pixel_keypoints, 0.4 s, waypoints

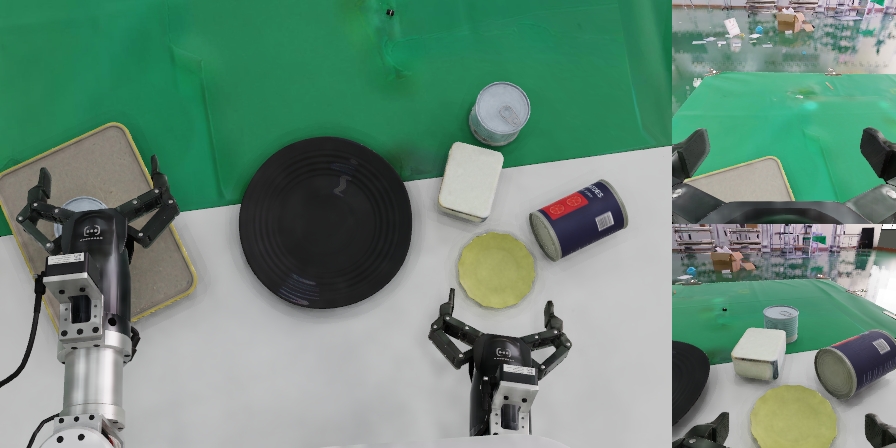R 214 84 1152, 11 -75 65, 99 13 -2, 119. L -272 -82 1015, -10 -87 48, 99 -11 1, 119. Camera 1196, 0 -19 -98

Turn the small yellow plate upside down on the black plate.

R661665546
